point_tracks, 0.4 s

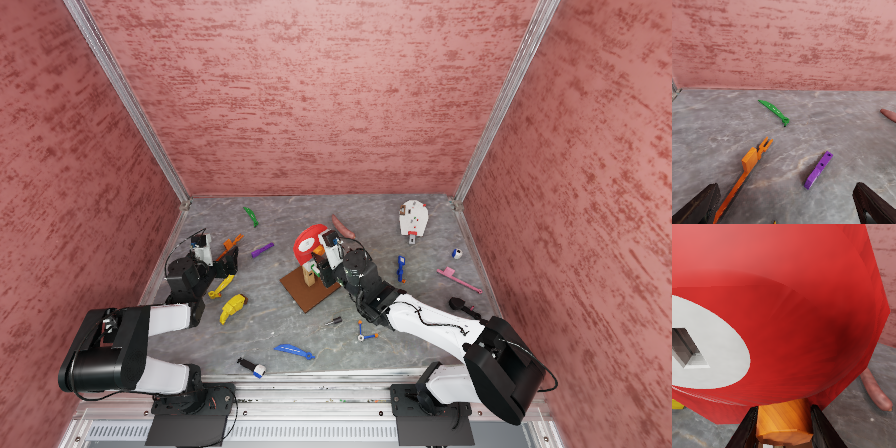R -43 78 785, -61 -42 67, 77 -48 41, 30. L -358 81 900, 13 -59 80, 99 3 -14, 90. Camera 889, 0 -64 -77
0: (348.5, 276.5, 0.705)
1: (312.9, 257.6, 0.775)
2: (327.5, 248.0, 0.795)
10: (202.1, 278.3, 0.804)
11: (238.0, 250.8, 0.892)
12: (205.3, 249.2, 0.907)

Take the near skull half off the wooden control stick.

0: (352.3, 280.2, 0.700)
1: (322.8, 257.7, 0.783)
2: (328.9, 254.5, 0.791)
